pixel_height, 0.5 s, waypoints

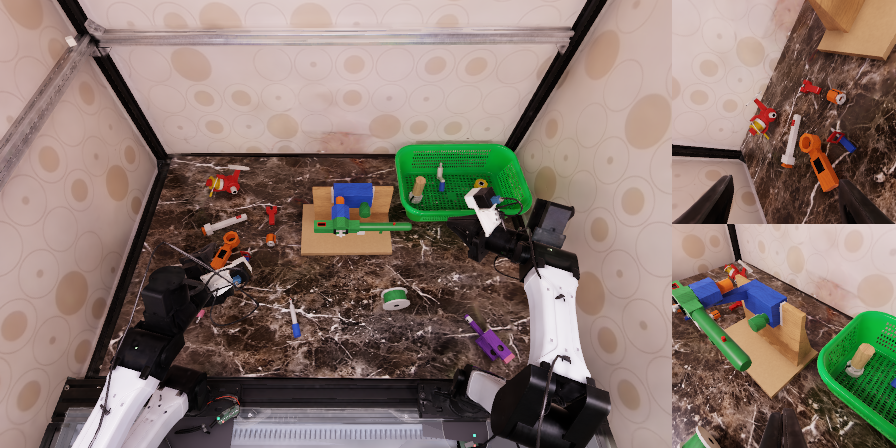R 259 660 415, -67 39 63, 69 3 72, 0. L -258 709 347, 20 42 88, 41 78 -47, 67. Camera 912, 0 85 53, 100 0 0

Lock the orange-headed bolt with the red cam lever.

R470249235504524502500 L214253208494485488499
